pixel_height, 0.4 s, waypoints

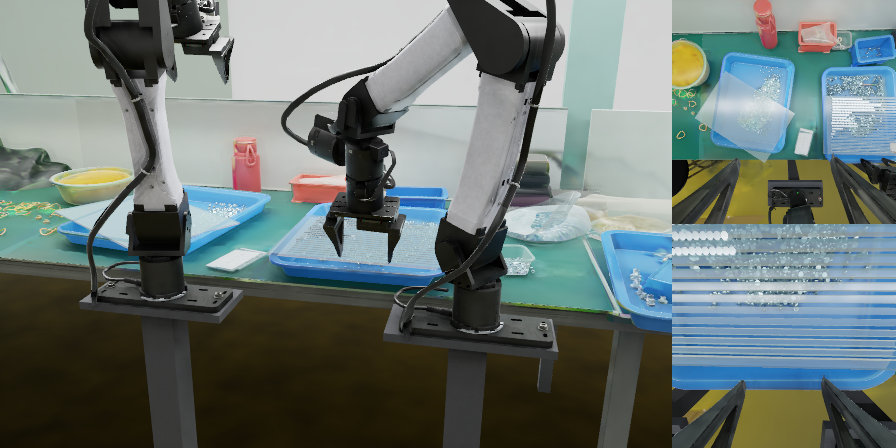R 46 360 979, 3 97 23, 97 3 -24, 76. L -243 94 1163, 10 88 46, 97 1 -23, 92. Camera 418, 0 30 95, 100 0 0

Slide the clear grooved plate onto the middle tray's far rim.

R368259047496500497500 L199075324500500500501
